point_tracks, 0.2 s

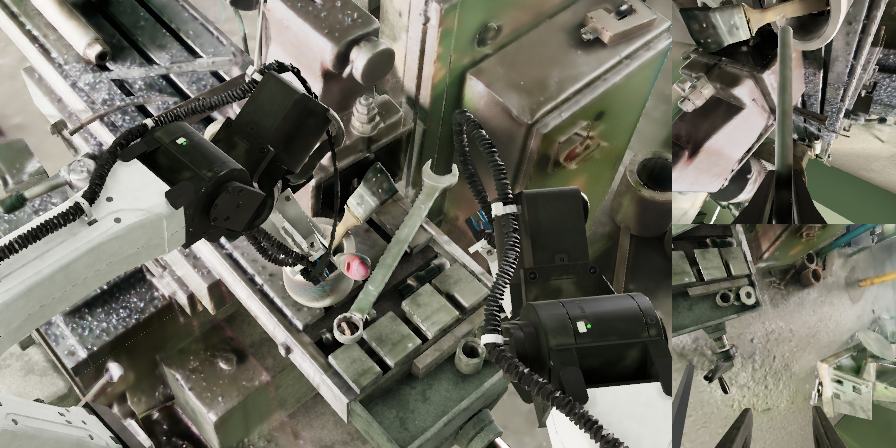R 198 89 714, 33 7 94, 79 -56 -24, 42. L -79 -51 857, -1 -15 99, -79 61 9, 12. Camera 891, 0 -58 -81
0: (555.8, 337.5, 0.601)
1: (536.3, 348.0, 0.721)
2: (599.1, 309.1, 0.706)
10: (247.6, 187.3, 0.738)
11: (246.4, 184.1, 0.858)
12: (271.0, 164.5, 0.855)

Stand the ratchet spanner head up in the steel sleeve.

0: (555.2, 336.1, 0.602)
1: (535.1, 347.3, 0.722)
2: (598.2, 307.9, 0.707)
10: (256.3, 206.9, 0.764)
11: (258.8, 197.8, 0.883)
12: (273.5, 186.0, 0.881)
